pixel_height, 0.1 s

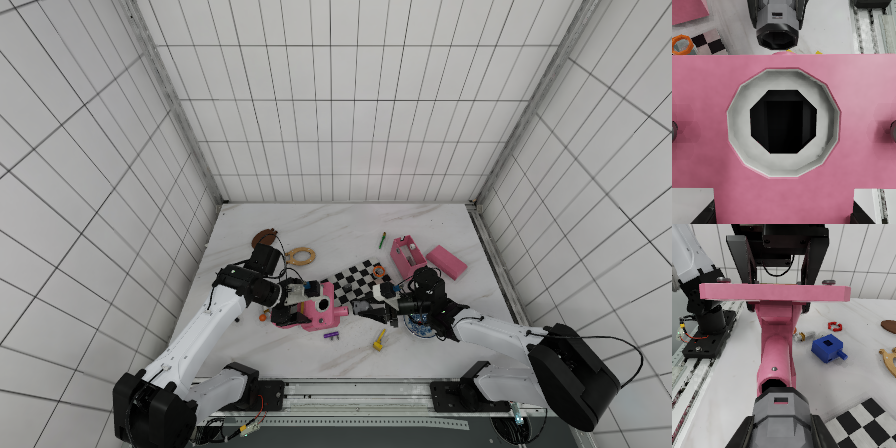R 70 711 302, -98 21 0, 0 -2 100, 33. L -80 702 295, 66 75 2, 1 2 -100, 62. Camera 882, 0 76 64, 100 0 0

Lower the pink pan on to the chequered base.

R362308171500498501467 L307308182502500500459
